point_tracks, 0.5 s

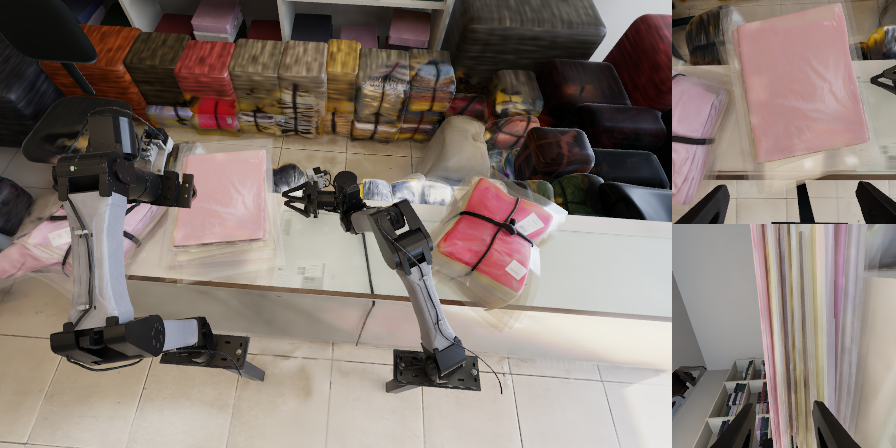R -139 -73 997, -100 -6 6, 2 52 85, 43. L -352 -70 739, 1 1 100, 100 7 -1, 92. Camera 937, 1 -48 -88
0: (329.1, 200.9, 0.989)
1: (286.2, 192.1, 0.970)
2: (289.3, 204.8, 1.023)
10: (138.6, 184.6, 0.619)
11: (197.2, 193.3, 0.738)
12: (145.3, 189.5, 0.739)

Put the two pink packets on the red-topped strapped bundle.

0: (327.8, 199.2, 0.983)
1: (284.5, 190.7, 0.959)
2: (287.2, 203.0, 1.014)
